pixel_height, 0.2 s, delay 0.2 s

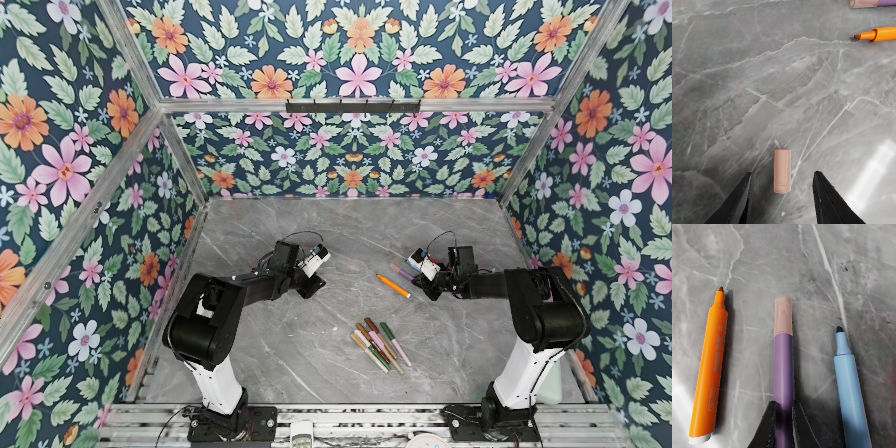R 247 889 498, -53 72 44, 65 1 76, 14. L -62 856 487, 53 74 42, 65 -4 -76, 42. Camera 903, -1 77 64, 100 1 0

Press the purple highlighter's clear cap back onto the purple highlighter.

R415281015500498501486 L319277053504500499501
